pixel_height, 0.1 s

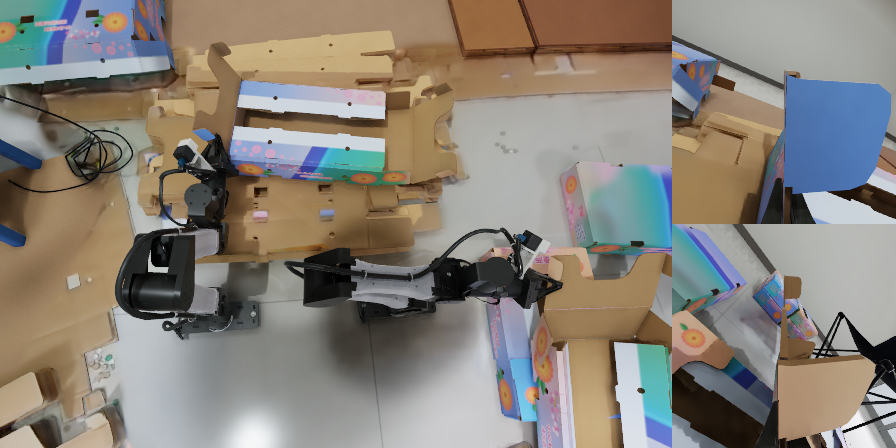R 483 775 169, 100 5 0, 4 -79 -61, 3. L -266 785 518, -1 -16 99, 91 -41 -6, 3. Camera 1017, 3 93 36, 100 -3 0

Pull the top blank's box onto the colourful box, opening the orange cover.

R549272243499497497497 L216140232500500500497
